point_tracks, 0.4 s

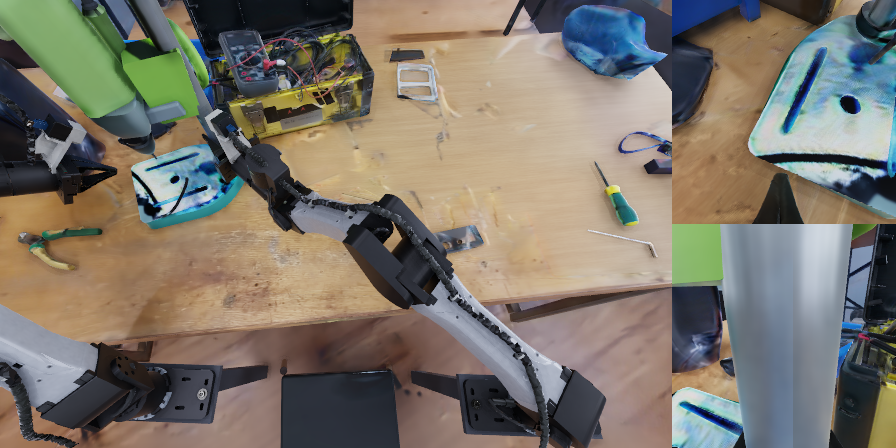R -254 -185 589, -74 -65 17, 67 -68 31, 31. L -469 -109 588, 57 -24 79, 71 62 -33, 0. Camera 557, -1 -43 -90
0: (253.6, 170.6, 0.568)
1: (203.9, 141.9, 0.581)
2: (223.5, 127.8, 0.597)
10: (27.3, 177.8, 0.494)
11: (112.0, 174.2, 0.585)
12: (107.6, 168.8, 0.592)

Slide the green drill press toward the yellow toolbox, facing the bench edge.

0: (280.4, 160.8, 0.569)
1: (234.2, 130.7, 0.586)
2: (241.3, 124.9, 0.593)
10: (27.2, 177.7, 0.494)
11: (111.9, 174.2, 0.585)
12: (107.6, 168.8, 0.592)
